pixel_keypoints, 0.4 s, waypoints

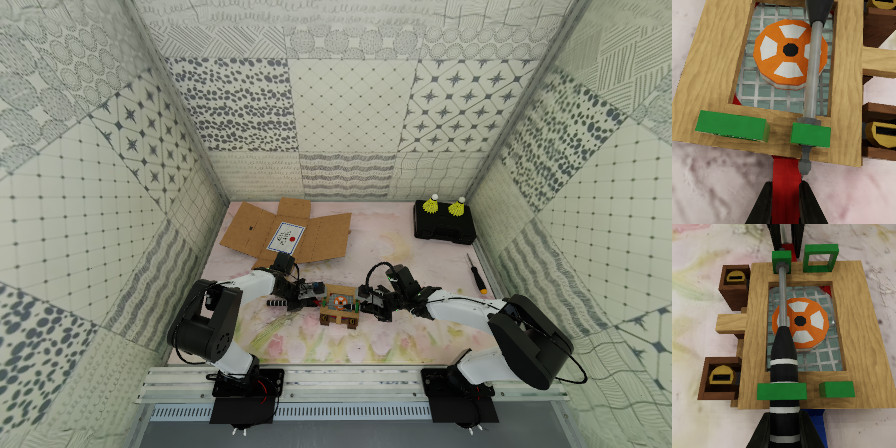R 95 283 816, -73 37 57, 12 -75 65, 18. L -77 276 849, 66 50 56, -2 76 -65, 16. Camera 859, 0 -63 -77

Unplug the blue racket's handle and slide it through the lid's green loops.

R559611510529628512528619499 L452600500478623504479612496
